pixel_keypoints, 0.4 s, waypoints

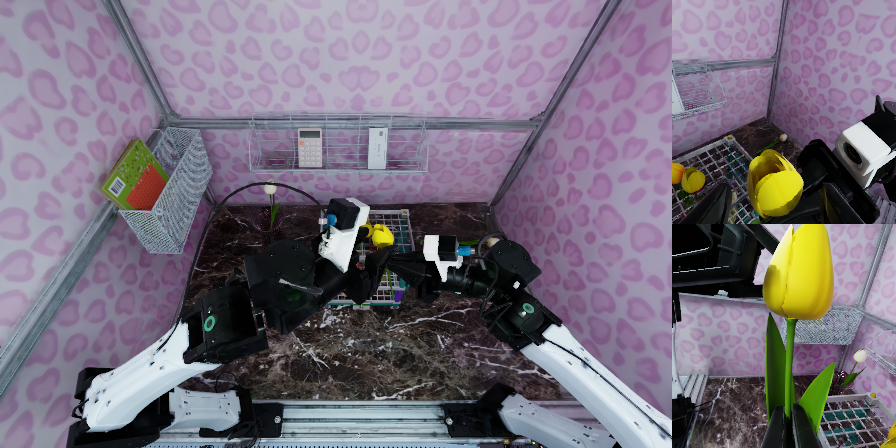R 96 69 532, -97 -21 11, 24 -84 49, 4. L 63 29 459, 73 -45 52, 68 46 -57, 55. Camera 886, -1 -63 -77

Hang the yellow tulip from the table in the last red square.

R618579501551563503553549498 L489582520565539511527504518
